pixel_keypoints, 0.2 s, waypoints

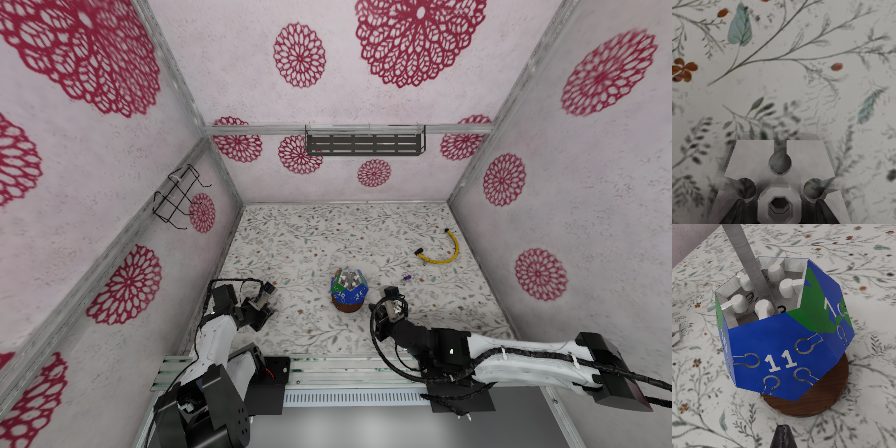R 112 261 640, -56 -24 80, 83 -19 52, 0. L -248 312 749, 33 19 92, 81 44 -38, 38. Camera 799, 0 -64 -77

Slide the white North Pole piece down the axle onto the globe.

R566662500 L409637500439635499427619503
